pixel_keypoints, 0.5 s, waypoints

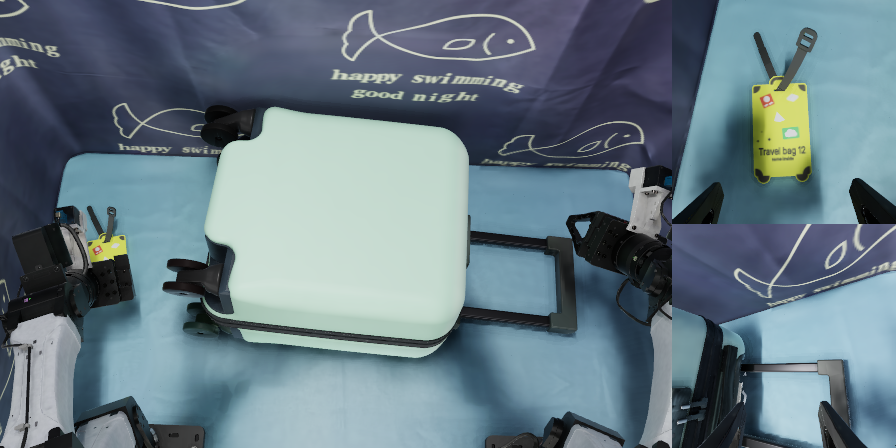R 361 5 955, -27 -35 90, 89 26 37, 53. L -370 80 1034, -9 -12 99, 98 -16 7, 87. Camera 1061, 0 -40 -92

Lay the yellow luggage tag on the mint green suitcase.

R808555500732496501768515499 L249592560303558553235576553
